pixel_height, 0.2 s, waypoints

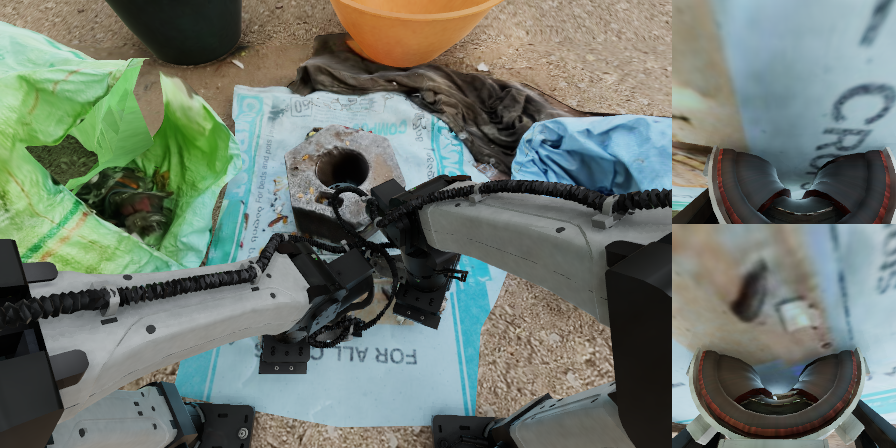R 148 543 148, 27 96 -12, 44 0 90, 83. L -105 552 92, -30 95 0, 2 1 -100, 83. Camera 571, -2 88 47, 100 2 0

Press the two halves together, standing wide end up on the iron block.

R434300016499500490501 L274336018498500506501
